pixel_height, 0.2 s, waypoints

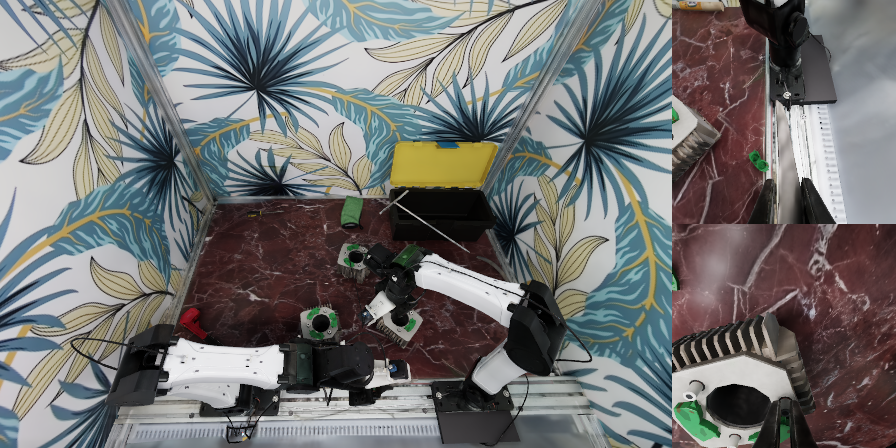R 164 769 312, 0 100 0, -56 0 83, 7. L 123 714 116, 78 63 -1, -1 -1 -100, 17. Camera 880, 1 78 62, 100 -1 0

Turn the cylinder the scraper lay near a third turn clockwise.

R392304112500533500493 L387382166500500500483
